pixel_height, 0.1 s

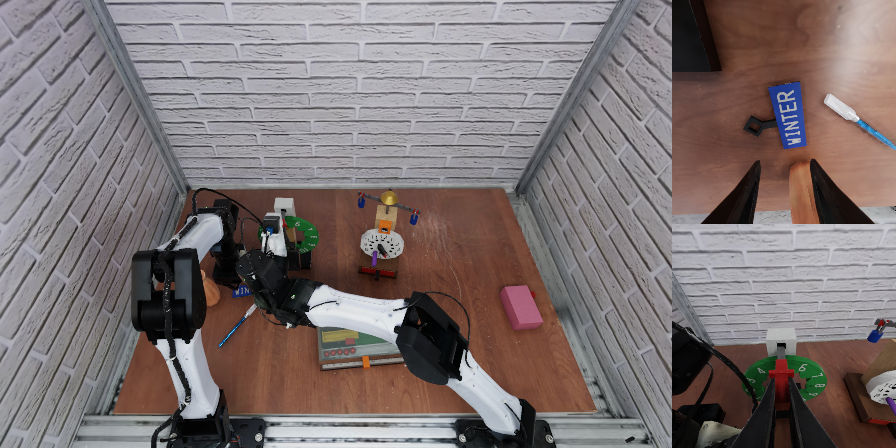R -131 662 498, 1 13 99, 100 1 -1, 13. L -271 840 477, -1 100 -1, 0 -1 -100, 50. Camera 896, 0 79 62, 100 0 0

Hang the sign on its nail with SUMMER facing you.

R281232235500500500487 L236278056500500500499
